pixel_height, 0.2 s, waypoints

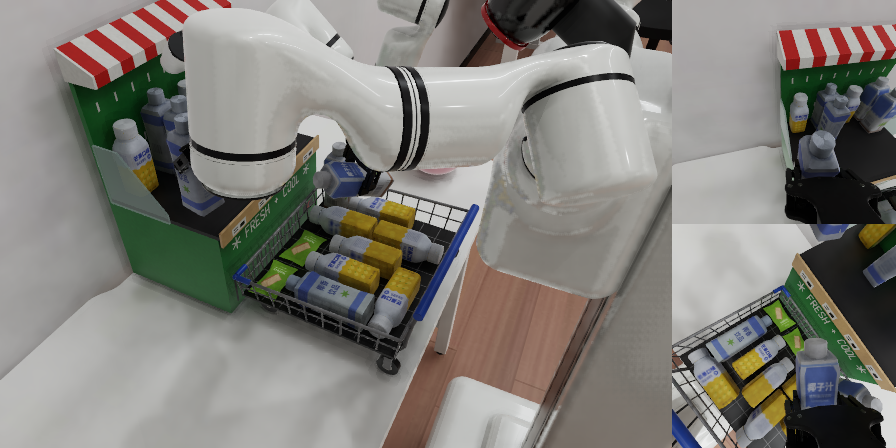R 38 553 767, -21 96 17, -48 -25 84, 49. L -200 442 660, -55 70 46, 64 0 77, 46. Camera 783, 0 65 76, 100 0 0

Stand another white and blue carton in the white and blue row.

R340155260494519530459 L203152336500502500456
